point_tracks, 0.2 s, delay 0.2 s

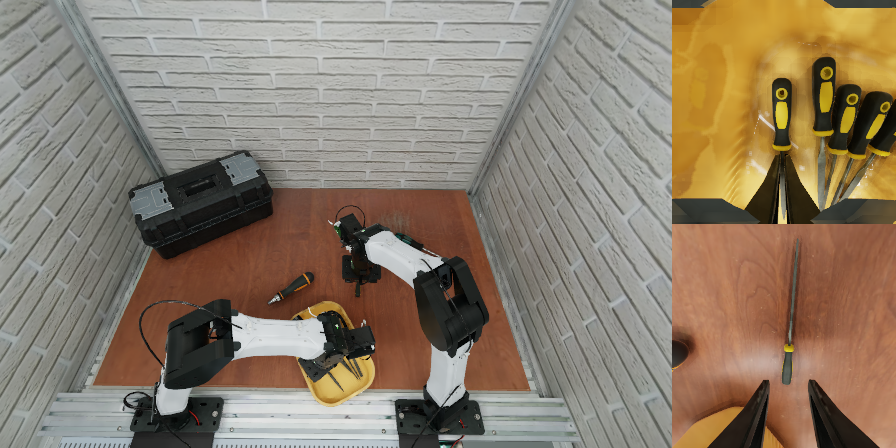R 67 156 929, -1 48 88, 100 2 0, 39. L -41 353 830, -14 50 86, 76 -50 41, 6. Camera 888, 1 -62 -79
0: (362.7, 262.3, 0.823)
1: (349.0, 277.7, 0.929)
2: (369.5, 278.1, 0.929)
10: (325.0, 353.5, 0.727)
11: (323.9, 357.3, 0.835)
12: (316.1, 364.1, 0.824)

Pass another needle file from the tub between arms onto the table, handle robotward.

0: (362.7, 263.2, 0.820)
1: (348.7, 278.2, 0.926)
2: (369.4, 278.7, 0.926)
10: (320.1, 345.1, 0.675)
11: (316.6, 355.2, 0.777)
12: (310.1, 360.7, 0.768)
